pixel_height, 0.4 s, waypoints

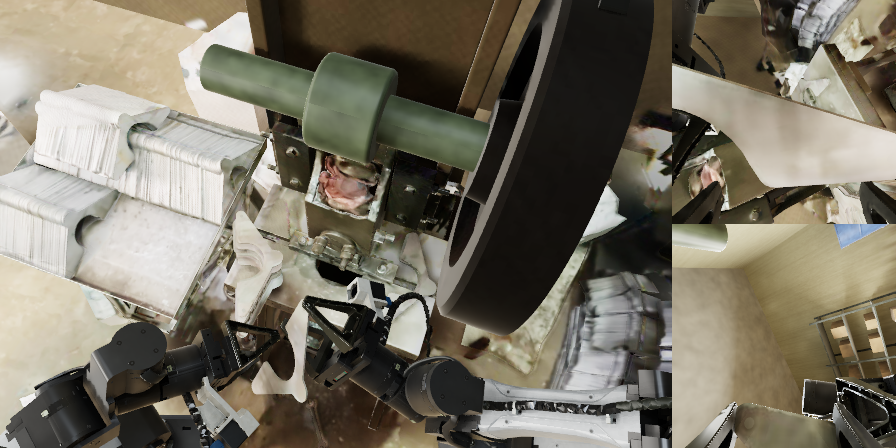R -39 585 163, -82 -32 48, -46 87 -19, 63. L -100 684 147, 83 43 36, -41 90 -13, 88. Camera 895, 1 90 45, 100 -1 0

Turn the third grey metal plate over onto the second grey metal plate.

R303315287519508480489 L231334256507486487501
